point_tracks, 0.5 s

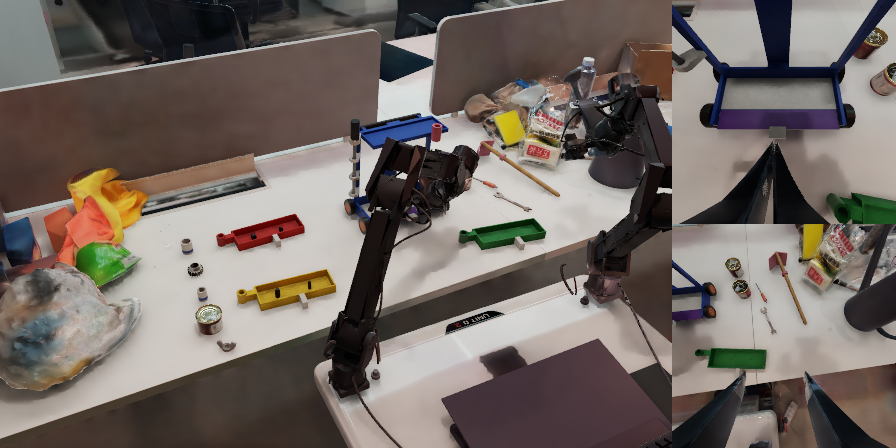R 559 -157 1390, -17 33 93, 95 -18 24, 61. L 201 -42 1472, -28 23 93, 90 -26 34, 0. Camera 930, 0 -80 -60
0: (610.7, 131.0, 1.278)
1: (564.3, 158.3, 1.380)
2: (594.7, 153.0, 1.400)
10: (440.4, 192.8, 1.360)
11: (422.0, 205.7, 1.475)
12: (414.9, 207.8, 1.468)

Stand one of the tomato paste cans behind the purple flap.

0: (577.9, 137.4, 1.332)
1: (531.0, 157.1, 1.434)
2: (562.3, 151.2, 1.458)
